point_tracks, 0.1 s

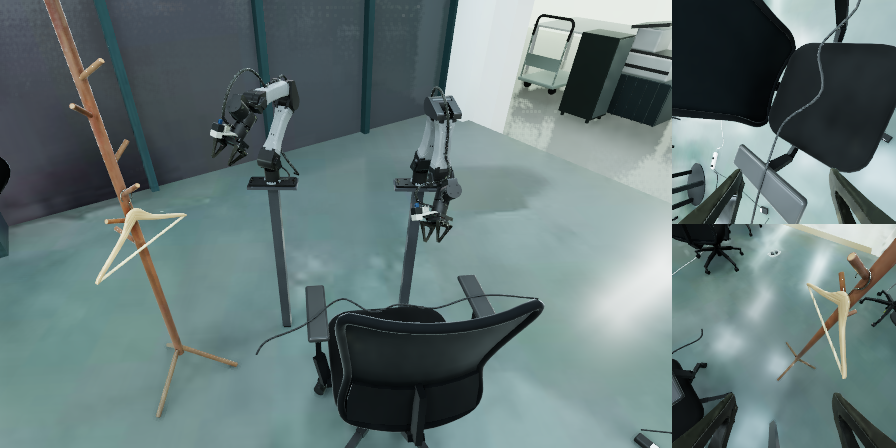R -402 -231 1472, -49 86 -12, -82 -41 41, 79. L 349 54 1510, -27 95 -16, -44 2 90, 70. Camera 1779, 0 -82 -58
0: (239.9, 130.3, 1.486)
1: (232.3, 163.6, 1.452)
2: (212.5, 153.9, 1.492)
10: (440.0, 207.8, 1.529)
11: (424.4, 238.9, 1.551)
12: (440.6, 239.1, 1.470)

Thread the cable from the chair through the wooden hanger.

0: (239.3, 132.2, 1.495)
1: (226.7, 163.1, 1.453)
2: (210.5, 153.3, 1.498)
10: (440.3, 216.4, 1.536)
11: (425.1, 247.3, 1.546)
12: (436.5, 245.1, 1.467)
